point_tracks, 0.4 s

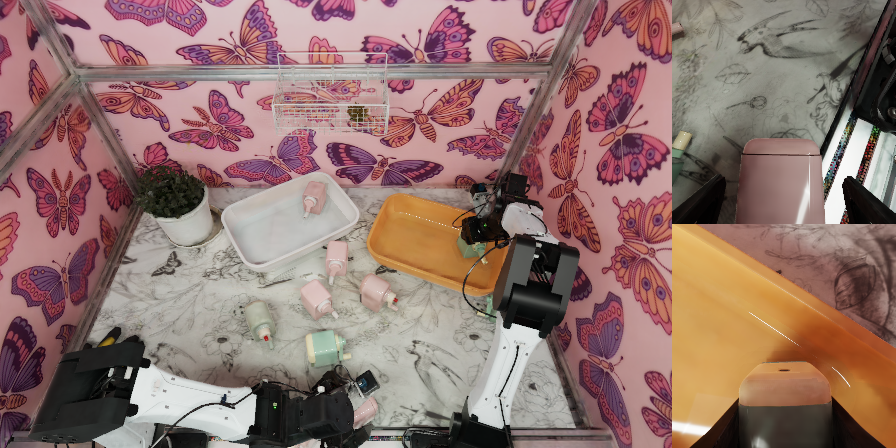R 371 26 1023, -8 21 97, 99 -13 11, 55. L 40 362 754, 62 20 76, 47 68 -56, 88. Camera 879, -1 -64 -77
0: (495.7, 224.5, 0.906)
1: (460.7, 235.6, 1.019)
2: (487.2, 232.0, 1.026)
10: (316.6, 418.2, 0.662)
11: (370.6, 433.7, 0.723)
12: (343.3, 381.9, 0.784)

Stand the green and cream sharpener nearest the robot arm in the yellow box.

0: (494.8, 226.5, 0.909)
1: (467.3, 236.5, 1.024)
2: (479.7, 234.9, 1.028)
10: (318.9, 418.5, 0.668)
11: (371.9, 434.6, 0.729)
12: (345.2, 382.9, 0.790)
